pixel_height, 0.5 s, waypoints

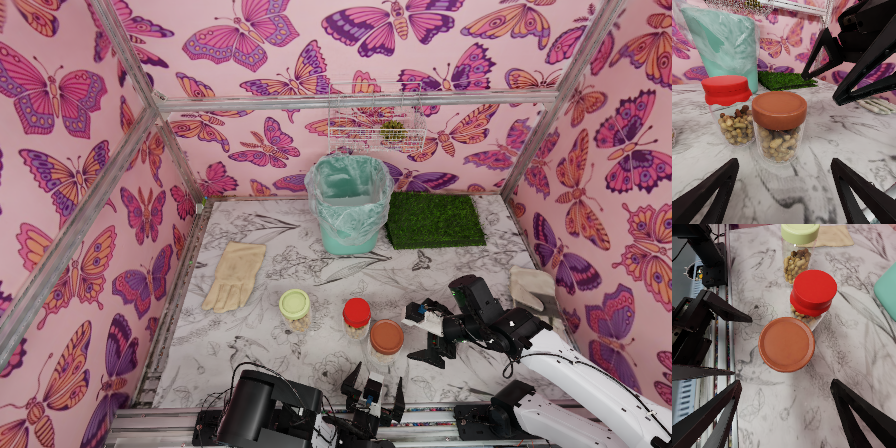R 170 750 273, -69 71 14, 20 0 98, 95. L 89 810 202, 37 12 92, 93 -4 -36, 95. Camera 893, -1 77 63, 100 2 0

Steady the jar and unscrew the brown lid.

R413337151500495502500 L377376075503499504500
